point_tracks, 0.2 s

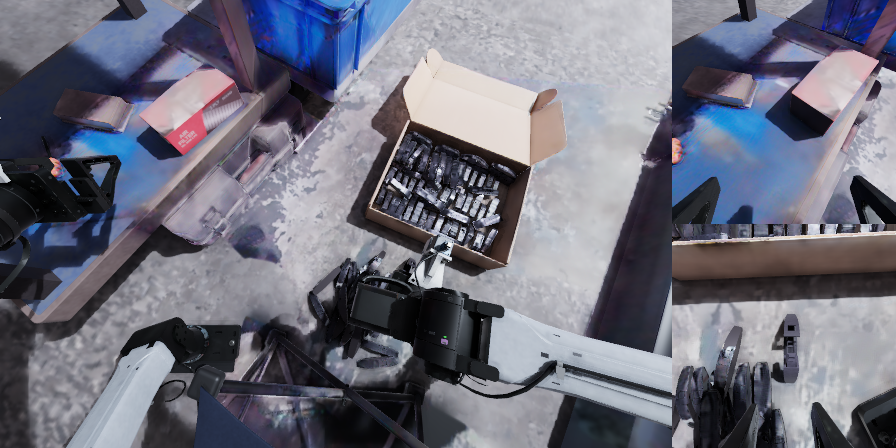R 145 122 497, 15 -7 99, 90 43 -11, 39. L -358 -82 342, -1 -63 77, 100 -2 0, 95. Camera 610, 0 -29 -96
0: (419.1, 308.9, 0.378)
1: (394.6, 278.0, 0.500)
2: (422.0, 291.6, 0.493)
10: (-18.0, 217.8, 0.249)
11: (118.3, 163.3, 0.342)
12: (35.8, 165.5, 0.342)

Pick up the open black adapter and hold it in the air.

0: (419.3, 310.0, 0.383)
1: (397.5, 278.3, 0.504)
2: (424.3, 291.7, 0.497)
